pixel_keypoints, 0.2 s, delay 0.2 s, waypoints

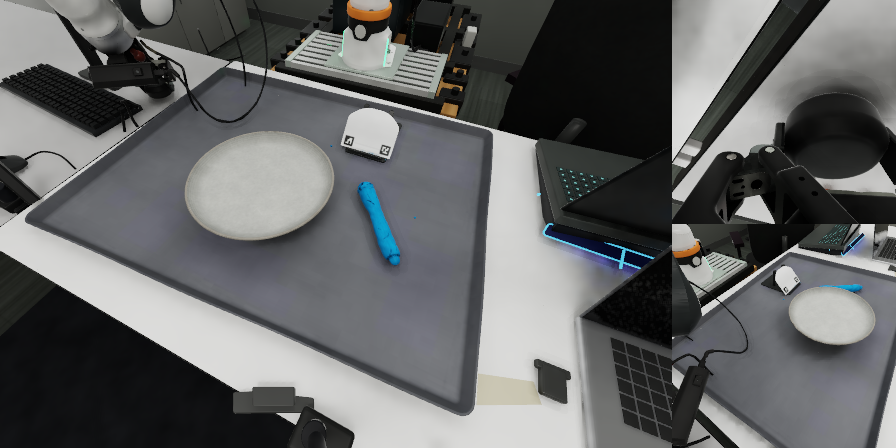R -498 -382 752, -7 15 99, -99 11 -9, 68. Camera 421, 2 -56 -83

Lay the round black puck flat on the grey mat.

R290224438329278447309281448
